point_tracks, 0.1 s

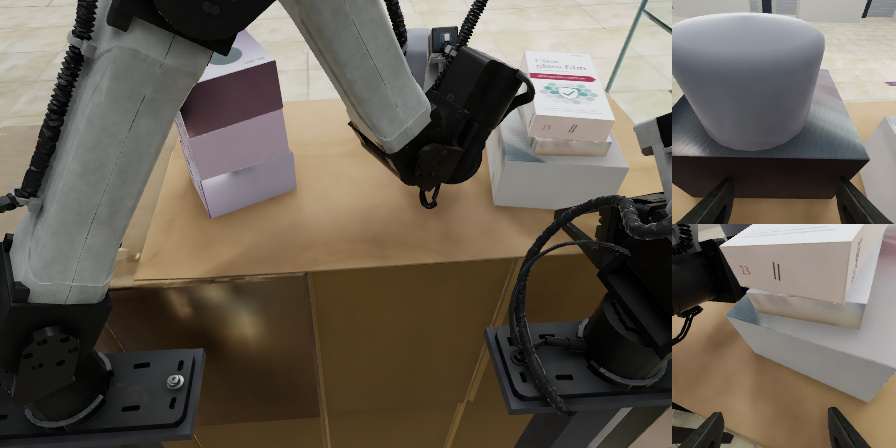R 274 -11 514, -45 -25 86, 89 -11 44, 72. L 132 -152 650, 7 -45 89, 100 -2 -9, 70. Camera 409, -3 -71 -70
0: (715.2, 245.8, 0.411)
1: (560.1, 218.2, 0.494)
2: (616.2, 209.3, 0.534)
10: (444.3, 137.9, 0.543)
11: (466.7, 111.4, 0.646)
12: (399.8, 114.1, 0.654)

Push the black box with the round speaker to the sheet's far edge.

0: (715.2, 245.9, 0.411)
1: (560.4, 218.1, 0.494)
2: (615.9, 209.4, 0.534)
10: (451.9, 137.3, 0.574)
11: (458.3, 111.0, 0.683)
12: (396.1, 116.1, 0.679)
